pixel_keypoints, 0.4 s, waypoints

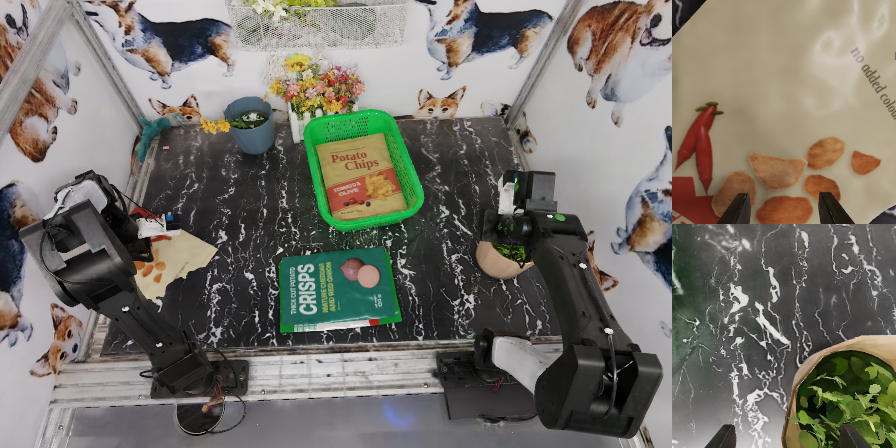R 351 7 832, 6 -1 100, 99 10 -5, 60. L -464 67 919, 9 52 85, 36 78 -51, 40. Camera 868, 0 -51 -86

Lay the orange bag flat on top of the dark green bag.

R691503428638499441692507437 L293515540320561541317535534
